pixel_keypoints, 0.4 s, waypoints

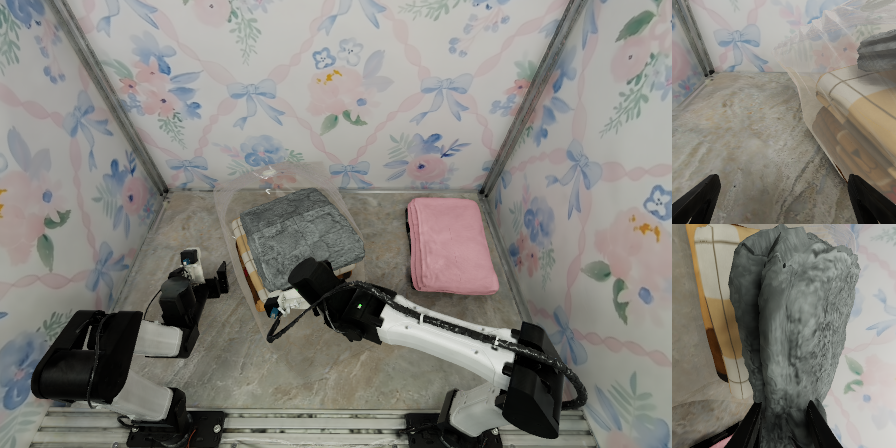R -55 111 750, -32 -23 92, -28 -91 -32, 29. L -355 116 917, -7 -56 82, 100 -4 6, 91. Camera 881, 0 -63 -78

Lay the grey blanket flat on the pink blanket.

R492600476476562467473551476 L359613500392562500348565500
